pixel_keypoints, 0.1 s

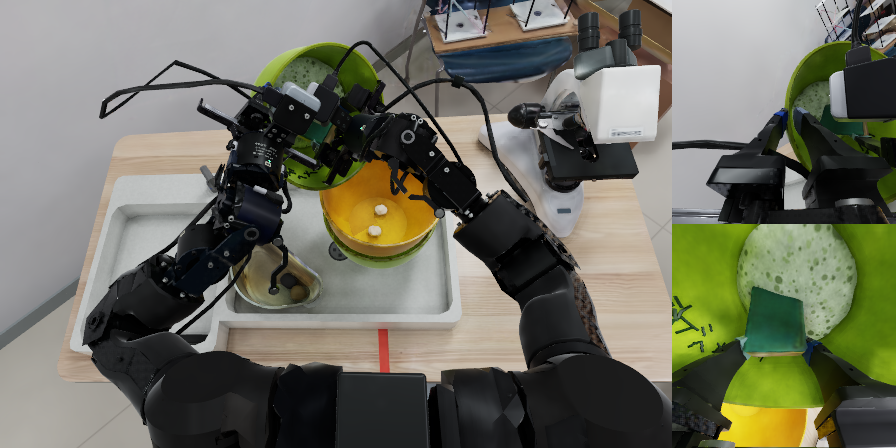R -16 -156 703, -51 -29 81, 48 -88 -1, 55. L -86 -178 583, 6 -85 52, 79 36 50, 6. Camera 864, -9 -43 -90

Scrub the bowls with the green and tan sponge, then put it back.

R534336456486340463496311463 L423406495445306492433295497
